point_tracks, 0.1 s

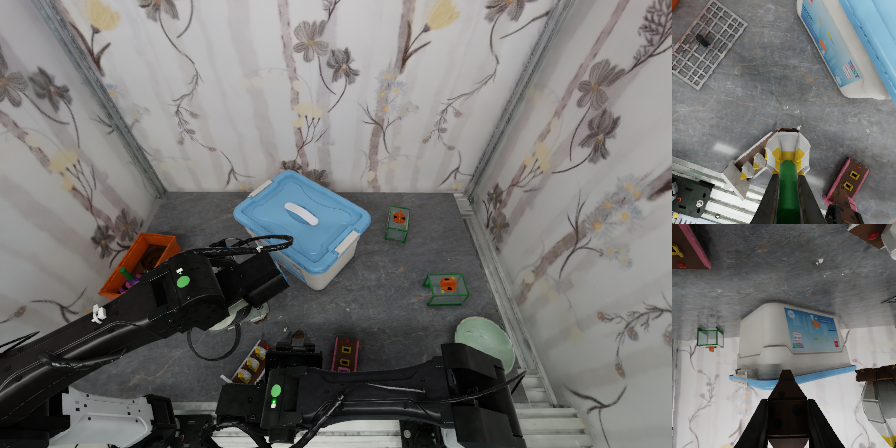R -79 239 621, -3 -26 96, -100 -7 -5, 27. L -179 157 591, -8 22 97, 93 -33 15, 14. Camera 803, 1 -63 -77
0: (291.5, 383.4, 0.505)
1: (309.7, 339.1, 0.622)
2: (286.9, 338.0, 0.619)
10: (230.1, 305.8, 0.474)
11: (254.5, 300.0, 0.593)
12: (237.8, 306.3, 0.588)

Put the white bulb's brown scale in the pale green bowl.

0: (301.0, 367.8, 0.525)
1: (321.3, 330.4, 0.640)
2: (300.9, 328.3, 0.643)
10: (215.2, 294.2, 0.468)
11: (239.5, 292.0, 0.586)
12: (229.5, 295.9, 0.583)
